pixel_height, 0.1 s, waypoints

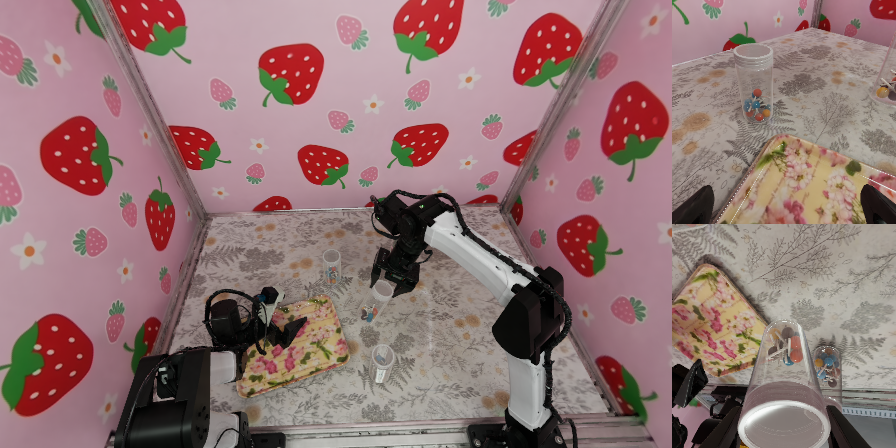R 101 673 403, -32 93 -16, 91 26 -32, 56. L -135 763 396, 71 29 64, 68 -5 -73, 95. Camera 866, -2 74 68, 100 2 0

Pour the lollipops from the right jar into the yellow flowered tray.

R357299168486526511459 L313321114506536497500
